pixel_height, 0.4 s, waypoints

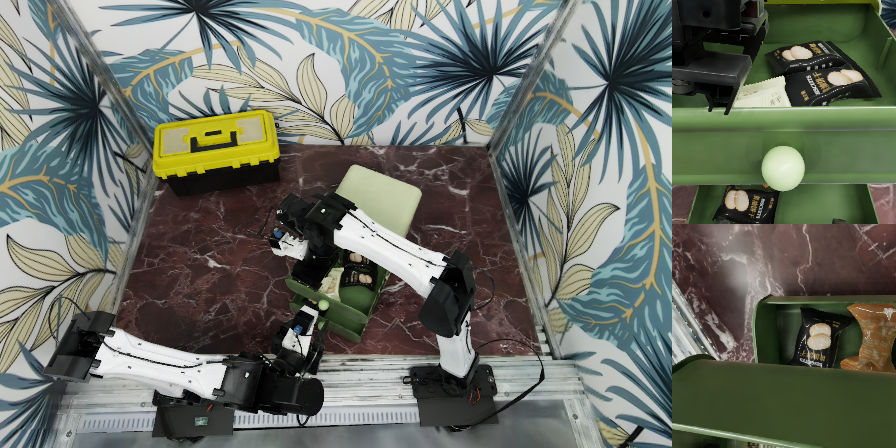R -46 784 313, -18 97 -15, 46 22 86, 50. L -39 774 212, 40 35 84, 90 0 -43, 44. Camera 962, 1 86 51, 100 -1 0

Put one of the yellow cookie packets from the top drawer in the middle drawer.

R315277170518499491501 L314322189500499500501
